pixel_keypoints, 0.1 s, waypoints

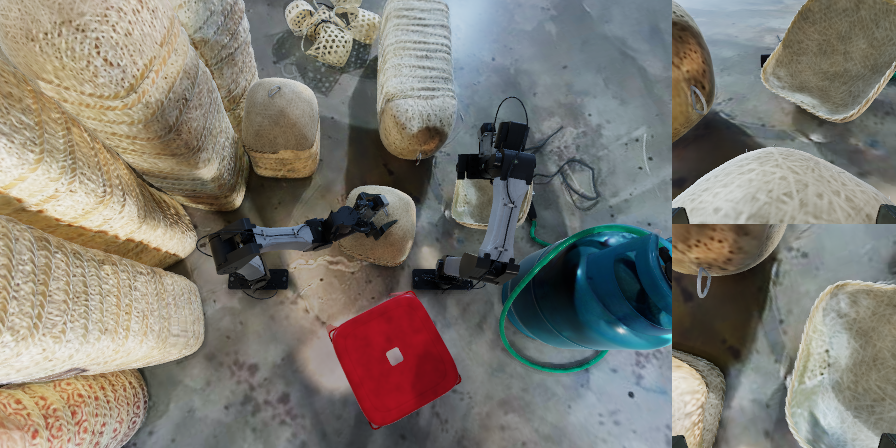R 397 -161 1045, -2 -13 99, 100 0 2, 92. L 152 -44 1108, 86 -36 37, 47 84 -28, 91. Camera 1237, 0 -32 -95

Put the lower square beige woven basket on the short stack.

R656414500 L517500502558499503542459500
